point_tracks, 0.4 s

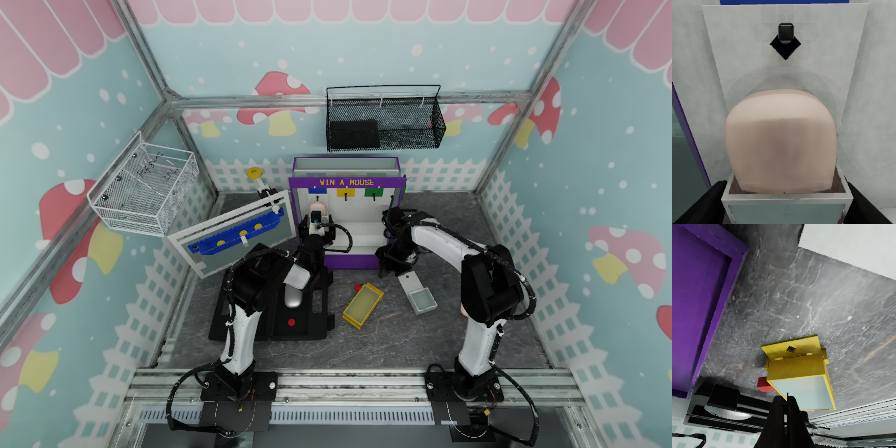R 148 163 891, -32 69 65, 54 70 -48, 0. L -61 -18 970, 1 -77 63, 100 3 1, 77. Camera 881, -1 -62 -78
0: (399.8, 251.5, 0.813)
1: (380.5, 272.5, 0.896)
2: (384.3, 277.4, 0.887)
10: (316.4, 247.3, 0.894)
11: (332.2, 219.2, 0.971)
12: (304.5, 218.4, 0.970)

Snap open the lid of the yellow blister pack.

0: (397.4, 258.6, 0.826)
1: (379.3, 281.1, 0.903)
2: (383.2, 285.9, 0.893)
10: (315.6, 259.5, 0.868)
11: (332.7, 229.8, 0.945)
12: (302.5, 229.0, 0.944)
